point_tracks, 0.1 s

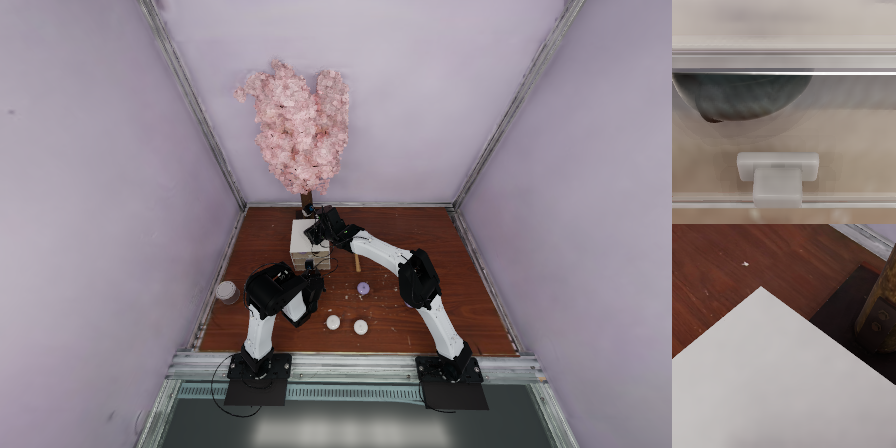R -99 19 910, -58 -9 81, 71 -55 44, 54. L -100 197 949, -4 -49 87, 100 -4 3, 28. Camera 876, -1 -64 -77
0: (327.8, 232.1, 0.813)
1: (304.5, 233.9, 0.894)
2: (318.4, 223.7, 0.927)
10: (310.7, 292.2, 0.844)
11: (318.0, 270.5, 0.949)
12: (306.6, 271.0, 0.948)

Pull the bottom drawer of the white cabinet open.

0: (327.7, 235.3, 0.827)
1: (305.0, 237.1, 0.908)
2: (318.4, 227.0, 0.941)
10: (310.7, 292.3, 0.844)
11: (314.7, 270.5, 0.948)
12: (310.0, 270.7, 0.948)
